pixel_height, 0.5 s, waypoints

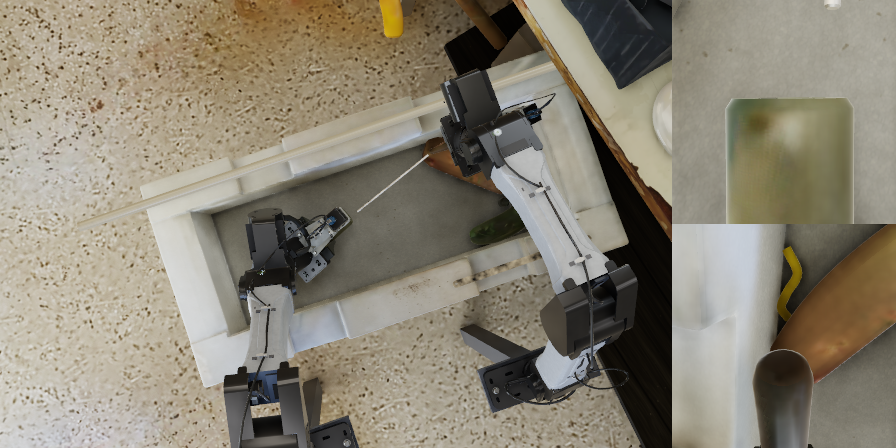R 214 1029 199, 2 98 20, 41 18 -90, 15. L -25 1145 39, 47 81 36, 64 -3 -76, 44. Camera 1313, 0 100 5, 100 0 0

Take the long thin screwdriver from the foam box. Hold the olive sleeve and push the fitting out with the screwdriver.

R461136295503499500485 L327234188506501497456
